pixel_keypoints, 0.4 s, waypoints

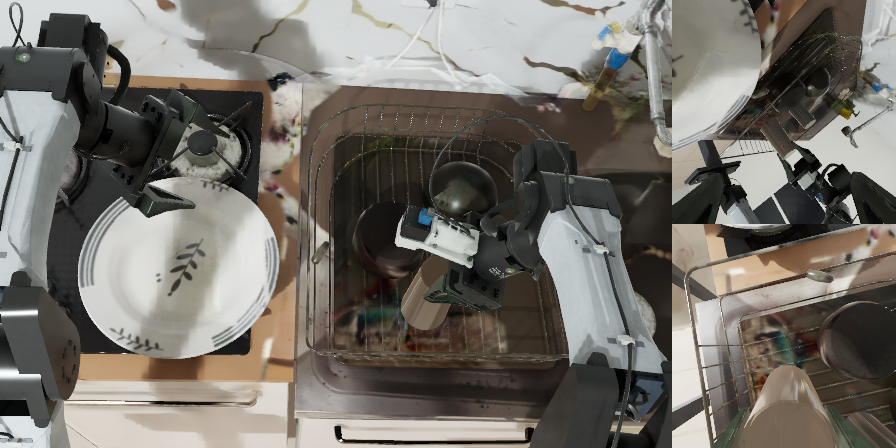R 126 67 855, -56 32 76, 21 -84 51, 51. L -158 -67 808, 67 24 70, 45 -88 -13, 91. Camera 915, 7 -47 -88

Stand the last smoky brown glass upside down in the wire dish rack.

R668548520593616522600558513 L278365500389351500348480501
